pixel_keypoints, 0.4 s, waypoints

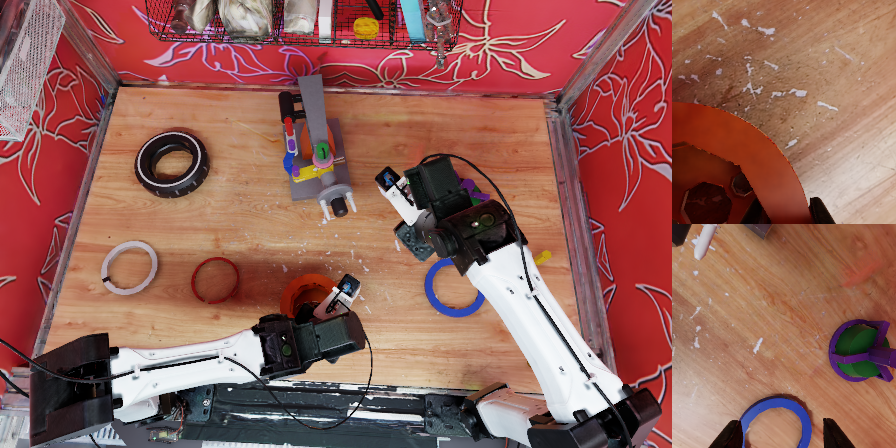R 145 -1 744, -5 -6 100, 73 -68 0, 46. L -3 185 816, 30 -5 95, 82 53 -23, 23. Camera 890, -1 -38 -93

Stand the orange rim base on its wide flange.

R602506500569516500594481500 L470662449501639457492630452
